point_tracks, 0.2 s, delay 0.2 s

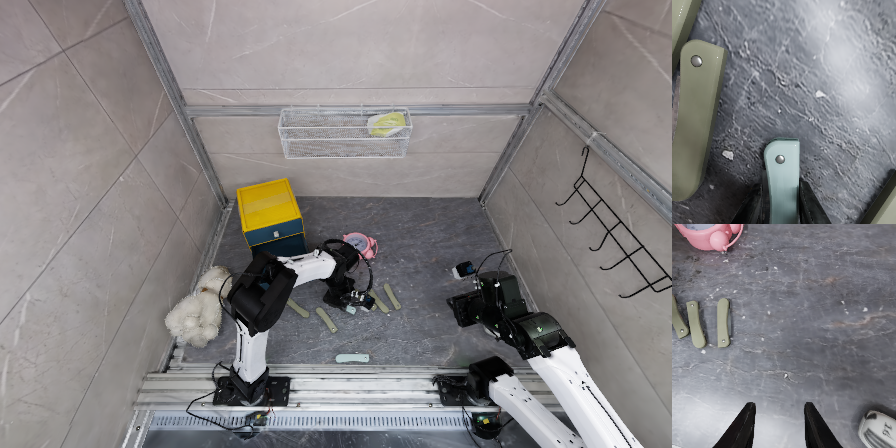R 329 210 746, -16 3 99, 97 -21 16, 34. L 28 268 901, 22 72 65, -47 67 -58, 23. Camera 875, -1 -65 -76
0: (487.0, 313.5, 0.627)
1: (447.3, 303.1, 0.741)
2: (464.8, 298.2, 0.750)
10: (336.6, 283.9, 0.823)
11: (341.6, 310.4, 0.889)
12: (347.5, 299.6, 0.914)

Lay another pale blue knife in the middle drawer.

0: (487.1, 313.5, 0.627)
1: (447.4, 303.1, 0.742)
2: (464.7, 298.2, 0.750)
10: (332.6, 275.1, 0.765)
11: (336.3, 304.5, 0.830)
12: (340.2, 296.6, 0.850)
